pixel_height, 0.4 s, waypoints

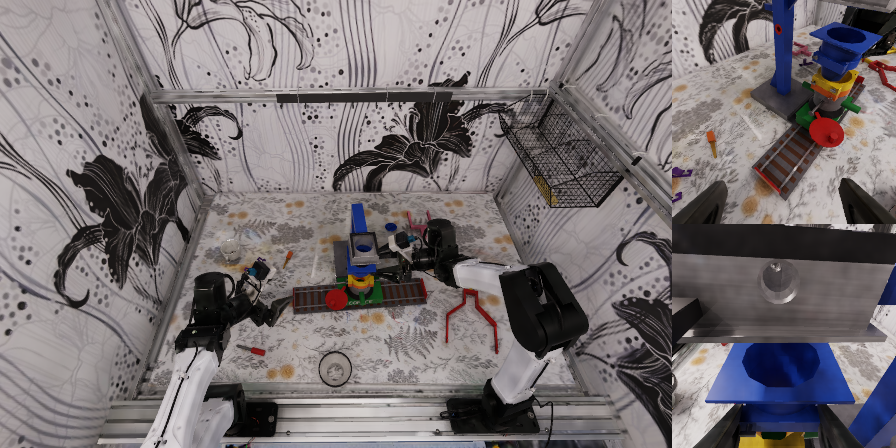R 97 721 461, -99 16 0, -1 -4 100, 54. L -150 713 382, 64 42 64, 71 0 -71, 81. Camera 897, -1 77 64, 100 1 0

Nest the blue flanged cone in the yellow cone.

R375270151496499499461 L278289184501501500501
